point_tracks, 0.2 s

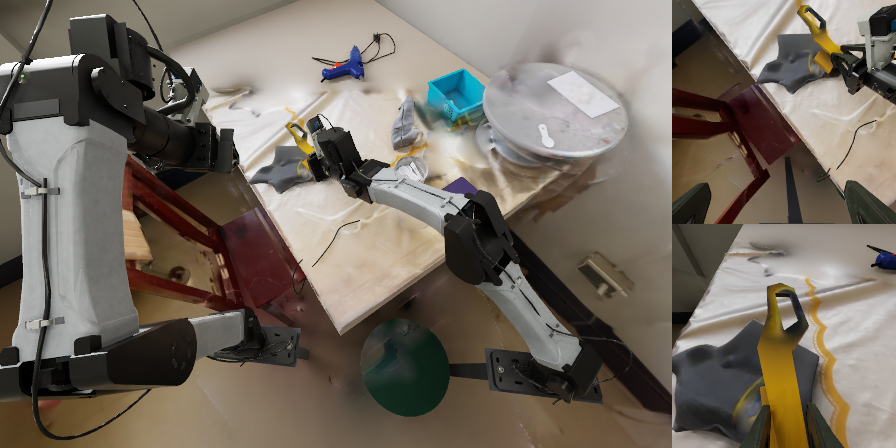R -55 -191 766, -46 -43 78, 84 -50 22, 28. L -221 -115 486, 9 -1 100, 100 5 -8, 92. Camera 675, -5 -46 -89
0: (335.9, 166.7, 0.673)
1: (308.6, 158.6, 0.760)
2: (323.4, 150.9, 0.771)
10: (160.9, 138.1, 0.366)
11: (240.8, 159.5, 0.481)
12: (179.5, 157.5, 0.490)

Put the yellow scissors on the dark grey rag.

0: (316.6, 183.9, 0.679)
1: (291.4, 174.4, 0.766)
2: (302.2, 167.7, 0.774)
10: (160.9, 138.0, 0.366)
11: (240.8, 159.3, 0.481)
12: (179.5, 157.3, 0.490)
